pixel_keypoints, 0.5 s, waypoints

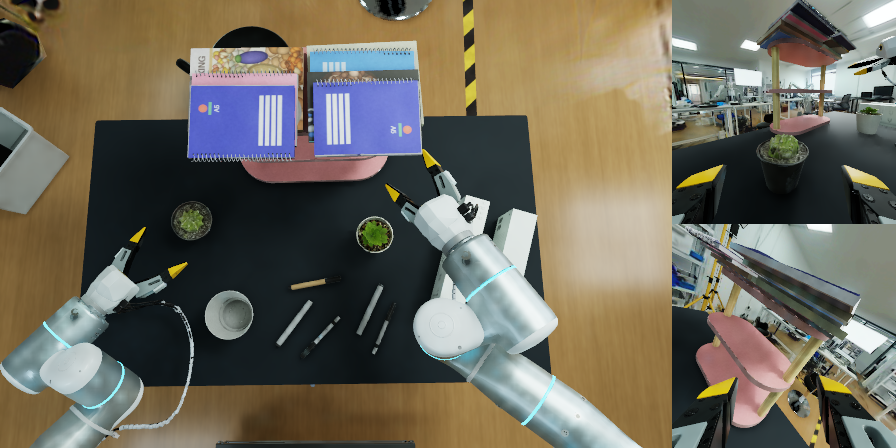R 144 -110 948, -51 -75 42, 66 -65 -37, 90. L -414 54 1123, 61 -70 37, 78 61 -11, 121. Camera 1207, 0 -18 -98

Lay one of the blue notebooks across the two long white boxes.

R581529426541467442565424389 L293588500353561500309505500
